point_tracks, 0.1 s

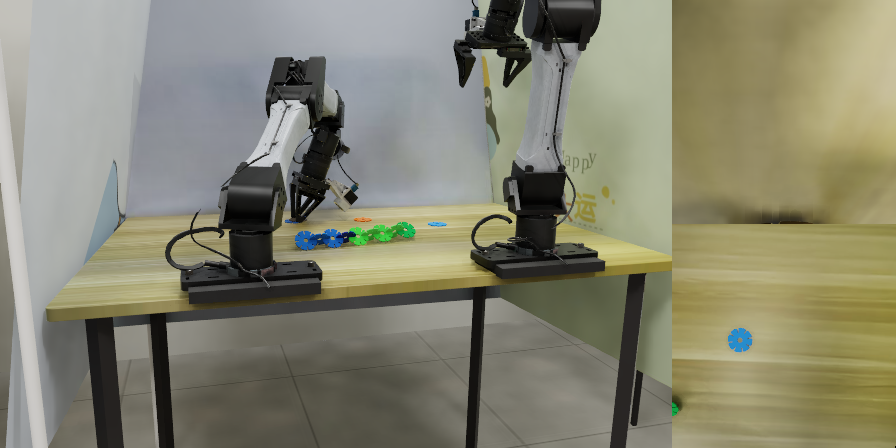R 299 -288 1159, -10 79 60, 97 -5 23, 95. L -84 -20 1286, -35 93 8, 30 19 -94, 39. Camera 262, 0 -98 -21
0: (501.6, 20.4, 1.087)
1: (458.8, 80.4, 1.145)
2: (510.8, 80.8, 1.172)
10: (316.9, 164.2, 1.276)
11: (301.4, 217.3, 1.258)
12: (295.2, 212.7, 1.313)

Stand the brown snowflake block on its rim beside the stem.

10: (316.7, 165.0, 1.273)
11: (300.6, 217.7, 1.256)
12: (295.2, 214.4, 1.302)
